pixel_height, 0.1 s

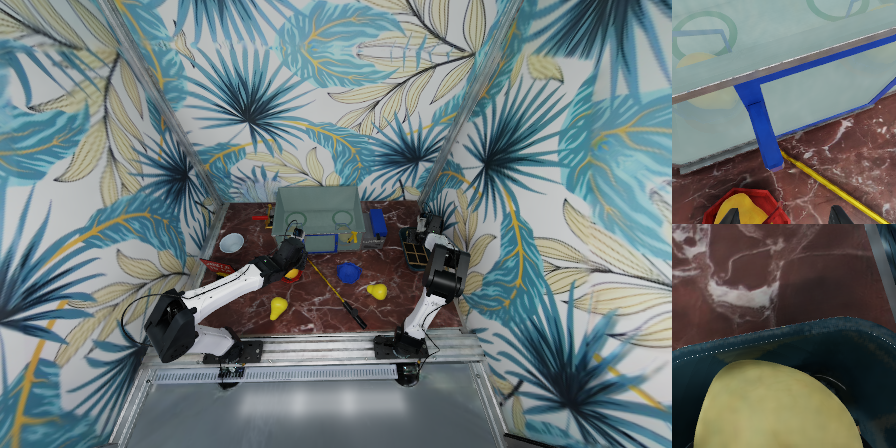R 418 860 581, 9 80 59, 99 1 -16, 66. L -124 762 426, 19 70 69, 96 1 -27, 48. Camera 923, 2 80 60, 100 -3 0

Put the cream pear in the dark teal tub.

R414238051502496502460 L300254160499501499501
